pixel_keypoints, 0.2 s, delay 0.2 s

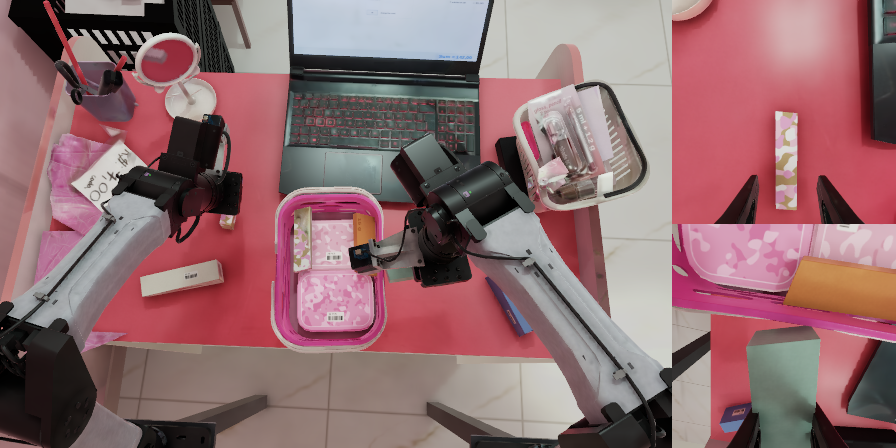R 127 54 707, -5 33 94, -15 -94 32, 33. L -191 -59 829, 7 -11 99, 99 11 -6, 43. Camera 844, -3 -28 -96

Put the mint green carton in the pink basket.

R571552456555607466551557463 L364452500408451500370445500
